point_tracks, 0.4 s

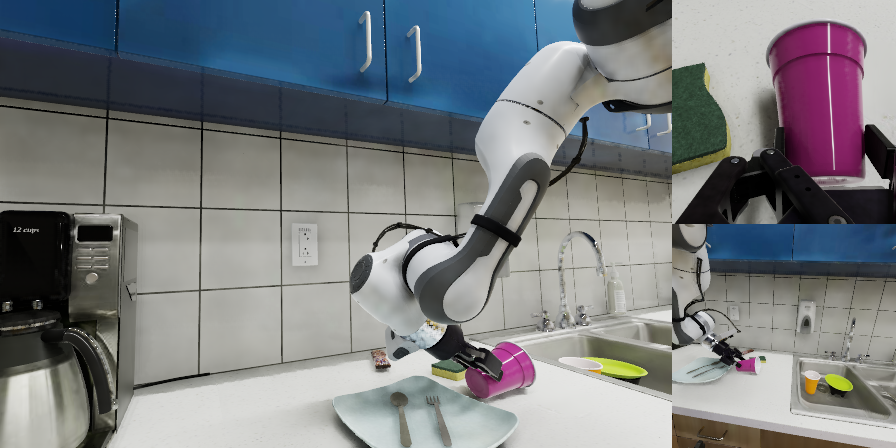R 290 286 652, 74 60 32, 45 -9 -89, 62. Camera 417, -2 -100 8
0: (445.2, 340.0, 0.614)
1: (467.0, 363.8, 0.689)
2: (502.6, 376.4, 0.616)

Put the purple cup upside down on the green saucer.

0: (441.7, 350.3, 0.619)
1: (464.1, 373.2, 0.693)
2: (498.9, 387.1, 0.620)
